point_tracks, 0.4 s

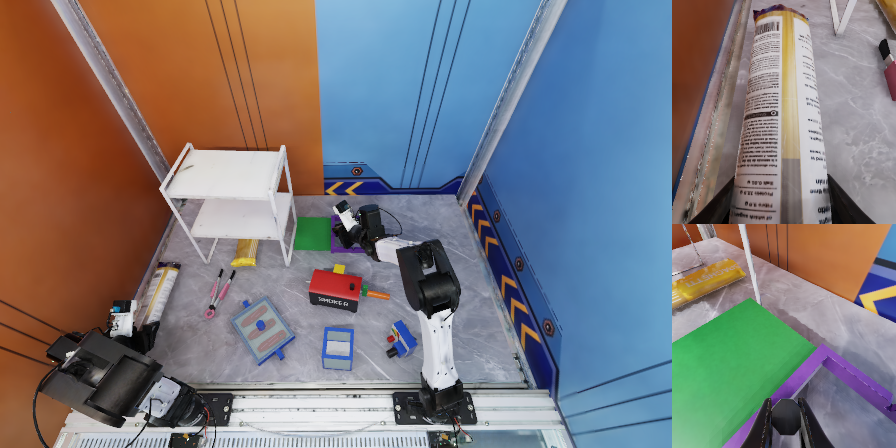R 5 15 1026, -63 -17 76, 71 -53 47, 18. L -541 288 843, -1 -21 98, 100 -1 1, 58. Camera 879, -1 -64 -76
0: (361.5, 235.0, 0.935)
1: (333.5, 231.2, 1.017)
2: (341.3, 225.3, 1.035)
10: (115.2, 351.8, 0.725)
11: (159.4, 325.1, 0.843)
12: (131.7, 325.5, 0.842)

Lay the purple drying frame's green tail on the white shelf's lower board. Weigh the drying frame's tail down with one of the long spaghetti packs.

0: (366.1, 234.3, 0.887)
1: (338.7, 229.3, 0.975)
2: (342.9, 226.2, 0.984)
10: (118.3, 349.2, 0.709)
11: (157.0, 324.2, 0.826)
12: (143.8, 323.9, 0.827)
